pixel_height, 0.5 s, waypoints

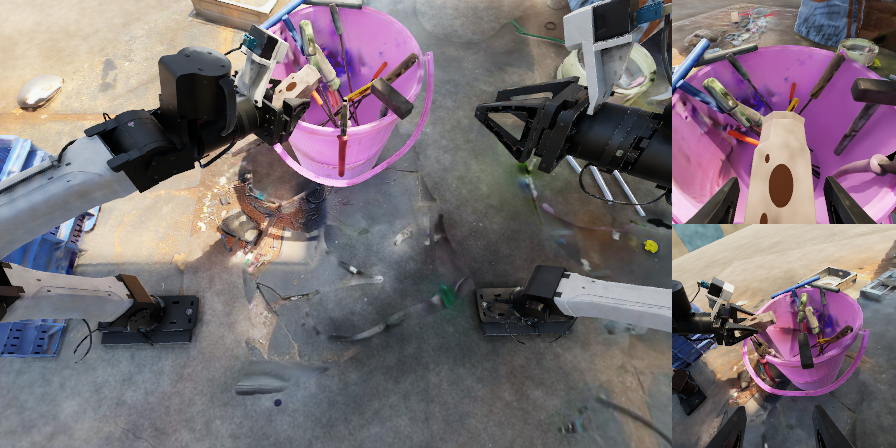R 190 313 271, -70 35 62, 71 27 65, 49. L -75 432 395, 58 39 71, 77 2 -64, 62. Camera 745, 0 93 36, 100 0 0

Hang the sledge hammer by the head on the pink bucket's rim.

R487122402494500491501 L247098371498498502501
